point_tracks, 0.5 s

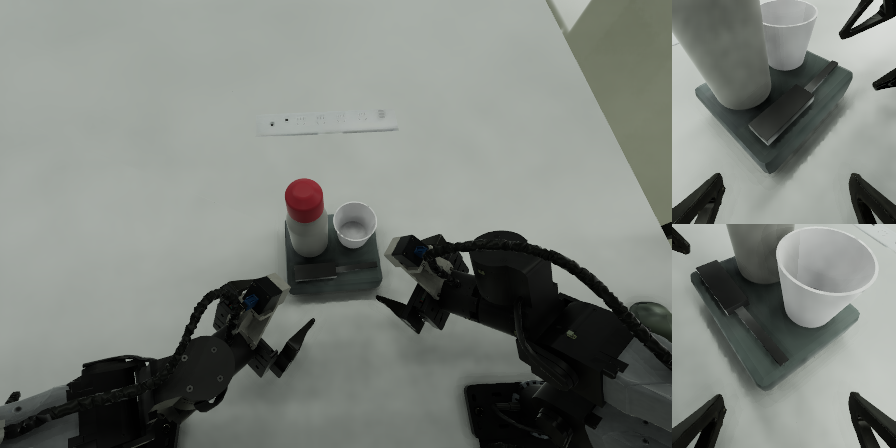R 98 79 514, -65 -14 75, 51 -81 30, 93. L -77 121 492, 57 -38 73, 75 61 -26, 93. Camera 554, 2 -43 -90
0: (470.9, 297.0, 0.424)
1: (381.2, 305.4, 0.497)
2: (413.5, 244.4, 0.531)
10: (219.4, 358.0, 0.405)
11: (312.3, 329.9, 0.478)
12: (259.6, 279.4, 0.507)

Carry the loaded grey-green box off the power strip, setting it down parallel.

0: (473.8, 303.4, 0.427)
1: (386.8, 317.7, 0.501)
2: (415.8, 255.6, 0.539)
10: (210.7, 361.2, 0.412)
11: (299.8, 331.2, 0.494)
12: (246.1, 284.0, 0.518)
